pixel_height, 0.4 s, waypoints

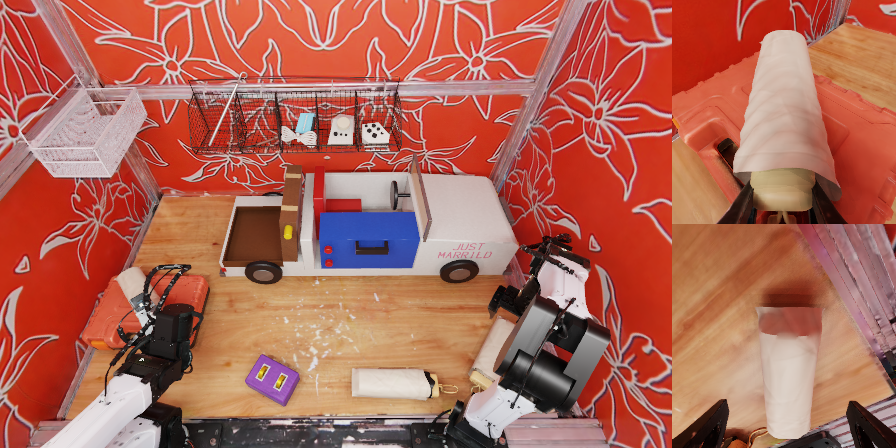R 405 784 349, -2 100 -4, 79 -1 -61, 86. L -433 780 359, -60 48 64, 74 4 67, 34. Camera 874, -1 76 65, 100 1 0

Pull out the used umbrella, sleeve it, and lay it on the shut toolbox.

R512325091500500500501 L156326084501493505466
